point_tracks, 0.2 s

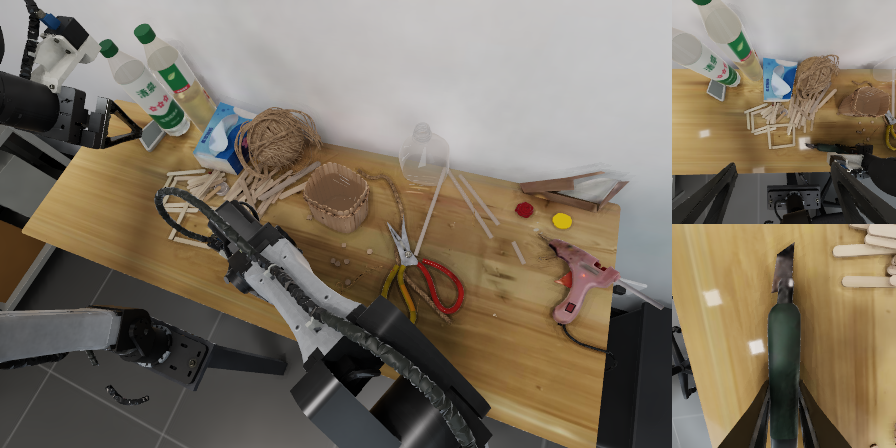R -116 95 682, -13 24 96, 44 -85 28, 28. L -328 -142 526, 32 -2 95, 92 25 -31, 93. Camera 651, -17 -41 -90
0: (271.6, 266.3, 0.566)
1: (267.5, 286.3, 0.675)
2: (280.2, 263.3, 0.688)
10: (12.4, 101.2, 0.413)
11: (138.4, 132.7, 0.509)
12: (81.3, 119.5, 0.544)

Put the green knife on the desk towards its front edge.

0: (273.8, 267.7, 0.572)
1: (271.3, 286.6, 0.681)
2: (280.9, 268.8, 0.692)
